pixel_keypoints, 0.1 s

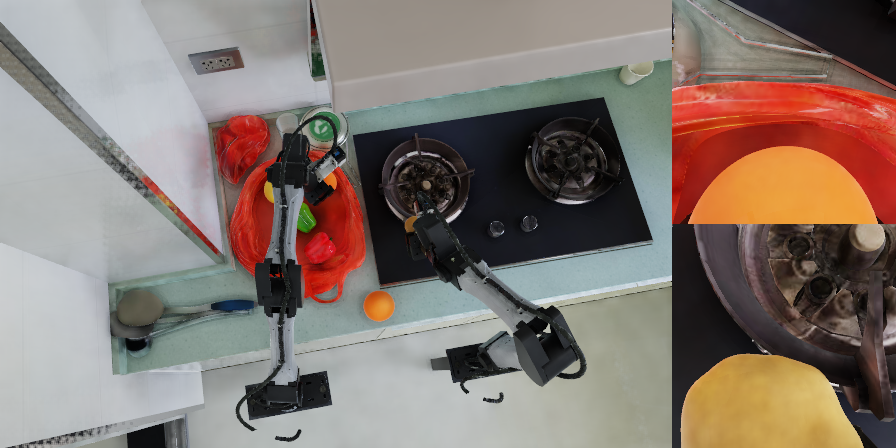R 219 23 1319, -13 -30 95, 97 -25 6, 65. L -38 -107 1349, 36 0 93, 59 77 -23, 71. Camera 1350, -2 -28 -96

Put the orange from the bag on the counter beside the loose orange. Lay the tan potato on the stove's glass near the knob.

R605537487576520489604508488 L466470447498492451478454451
